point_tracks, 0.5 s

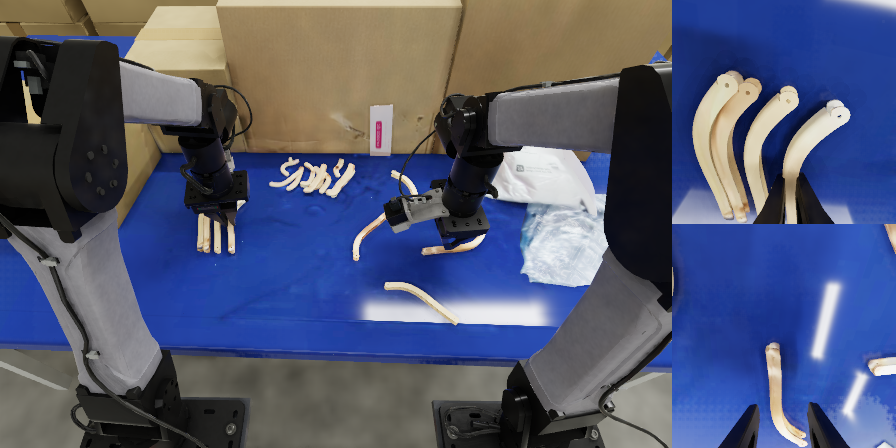R 189 19 637, 0 59 81, -9 -81 58, 36. L -199 -8 689, 1 62 79, 99 -12 9, 9. Camera 562, -1 -60 -80
0: (465.4, 188.9, 0.539)
1: (450.5, 249.0, 0.620)
2: (441.7, 222.0, 0.653)
10: (211.7, 172.5, 0.594)
11: (237.1, 218.5, 0.690)
12: (221.3, 220.4, 0.688)

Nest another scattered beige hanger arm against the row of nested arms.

0: (465.2, 191.7, 0.539)
1: (451.5, 252.7, 0.617)
2: (442.2, 226.1, 0.651)
10: (211.7, 172.5, 0.594)
11: (234.6, 218.7, 0.690)
12: (223.7, 220.0, 0.688)
